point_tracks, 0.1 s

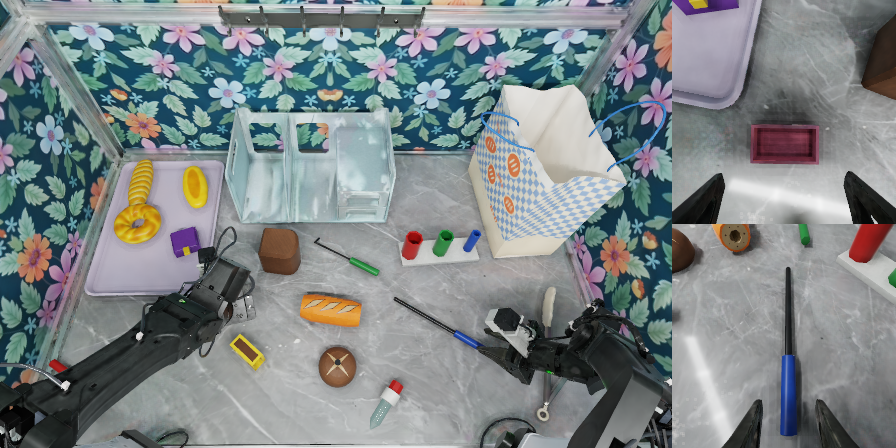R 300 232 798, -65 -1 76, 53 -72 45, 40. L -229 161 825, -13 5 99, 97 -19 14, 84. Camera 853, 1 -53 -85
0: (552.6, 357.2, 0.708)
1: (482.5, 354.7, 0.785)
2: (493.6, 328.7, 0.812)
10: (213.7, 313.3, 0.707)
11: (249.4, 297.6, 0.832)
12: (197.6, 308.7, 0.818)

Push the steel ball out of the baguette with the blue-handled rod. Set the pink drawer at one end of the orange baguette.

0: (548.3, 356.2, 0.715)
1: (479.4, 353.7, 0.792)
2: (490.4, 328.4, 0.820)
10: (214.5, 313.2, 0.715)
11: (250.1, 298.0, 0.841)
12: (198.9, 308.2, 0.827)
